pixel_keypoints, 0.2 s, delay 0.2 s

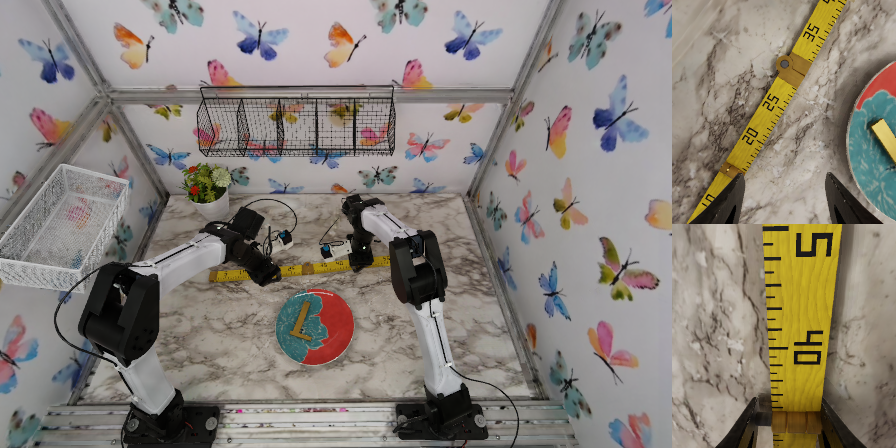R 61 126 1021, -9 66 75, -13 -75 65, 41. L -181 132 921, 33 40 86, 61 61 -51, 62. Camera 884, 0 -63 -77

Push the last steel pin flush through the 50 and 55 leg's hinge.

R525522500520565508518551492 L413550500
